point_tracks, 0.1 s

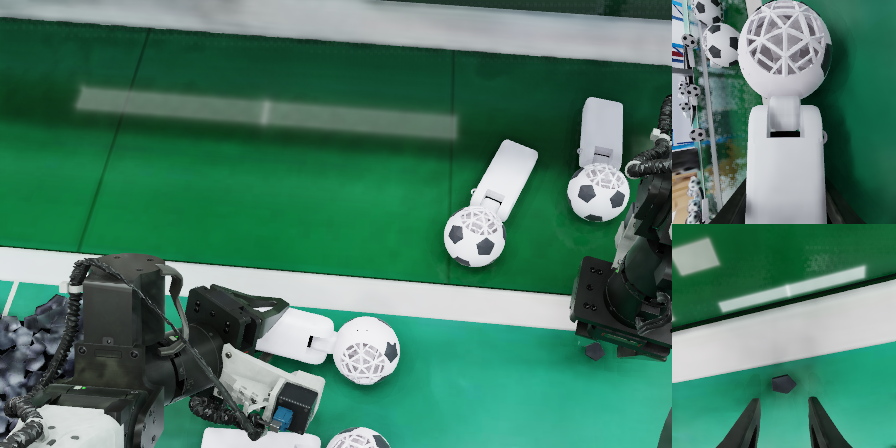R 264 115 726, -1 54 84, 95 28 -16, 34. L -62 100 714, 61 -15 78, -24 90 36, 44. Camera 709, 0 -52 -85
0: (649.3, 283.9, 0.625)
1: (576.7, 332.8, 0.731)
2: (631.8, 349.5, 0.722)
10: (175.6, 364.4, 0.621)
11: (265.4, 355.2, 0.726)
12: (279.1, 299.0, 0.703)

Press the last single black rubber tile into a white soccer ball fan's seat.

0: (644.7, 289.9, 0.634)
1: (573.5, 336.6, 0.740)
2: (628.1, 353.1, 0.732)
10: (175.5, 364.7, 0.621)
11: (270.0, 336.4, 0.718)
12: (274.3, 318.9, 0.711)
